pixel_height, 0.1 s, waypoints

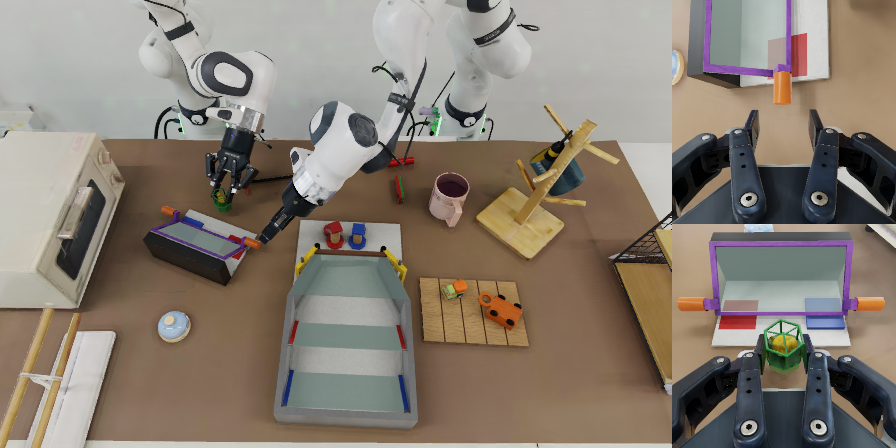R -267 815 657, -30 62 -73, -92 1 39, 36. L -140 804 541, -57 81 -11, 36 37 86, 46. Camera 886, 1 82 58, 100 -1 0

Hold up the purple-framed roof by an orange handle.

R222196071500499500464 L266231089501500503499
